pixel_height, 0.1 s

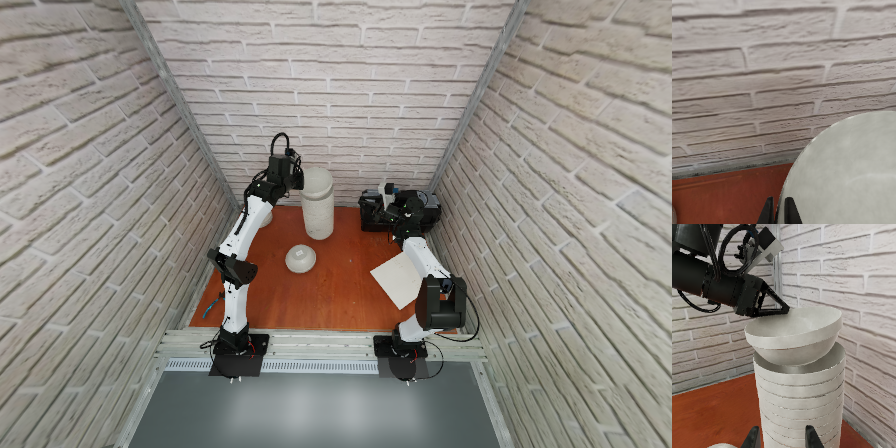R 107 499 530, -88 -10 46, 46 2 89, 23. L -156 489 668, 16 41 90, 99 -3 -16, 5. Camera 877, 1 77 64, 100 -1 0

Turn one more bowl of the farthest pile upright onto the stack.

R363201378500500500501 L300181355492501503495
